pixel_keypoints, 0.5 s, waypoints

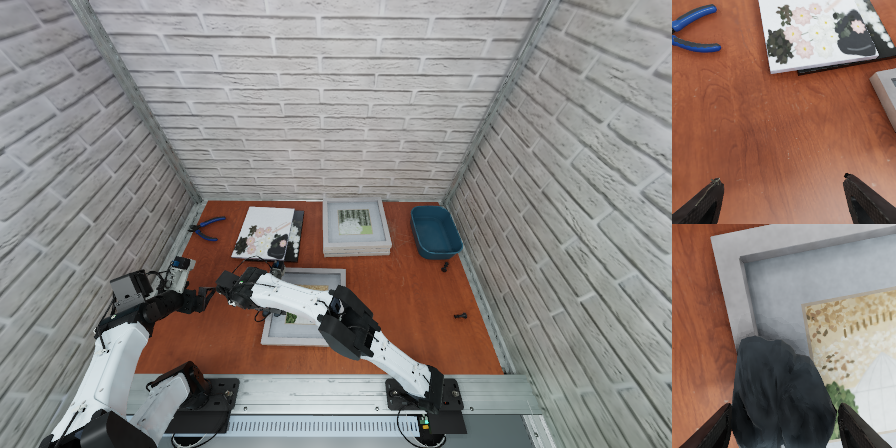R -194 245 760, 7 34 94, 98 18 -13, 74. L -415 193 713, 14 -9 99, 98 17 -12, 83. Camera 802, 1 -63 -78

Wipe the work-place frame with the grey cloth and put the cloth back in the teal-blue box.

R425616511427611510451619512 L331620500379600501350590499
